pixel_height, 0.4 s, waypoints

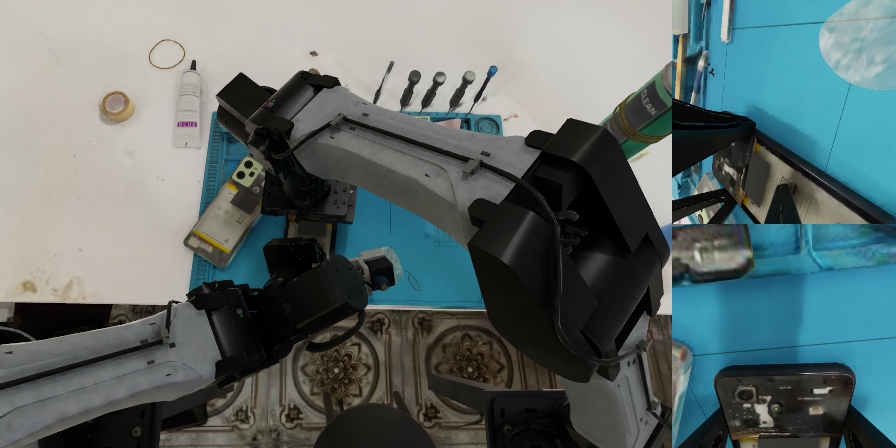R -34 571 193, 1 100 -1, 99 -1 -12, 74. L -29 565 133, 20 75 63, 16 61 -77, 0. Camera 587, 0 96 29, 100 0 0

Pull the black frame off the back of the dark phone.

R314208027500500499486 L312253016497501503501
